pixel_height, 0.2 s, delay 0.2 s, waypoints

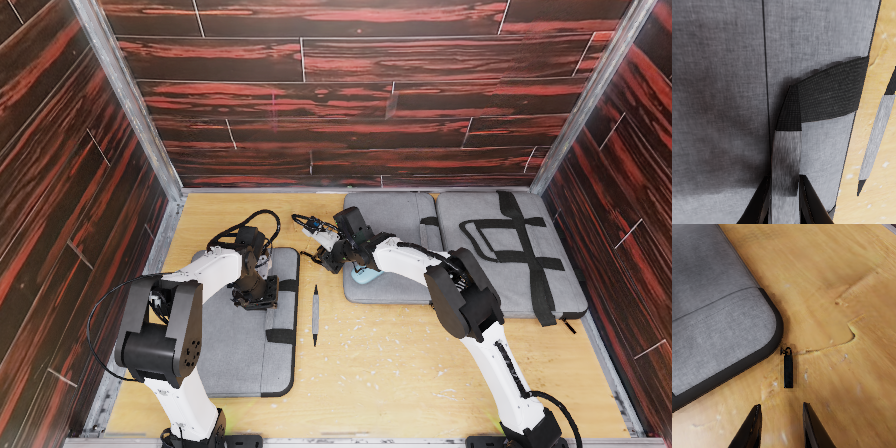R -53 861 589, -64 68 35, 49 1 87, 31. L -170 859 440, 22 97 7, 97 -23 1, 18. Camera 905, -1 78 63, 100 1 0

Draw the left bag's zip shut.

R317255045501500500494 L270304043501496500482
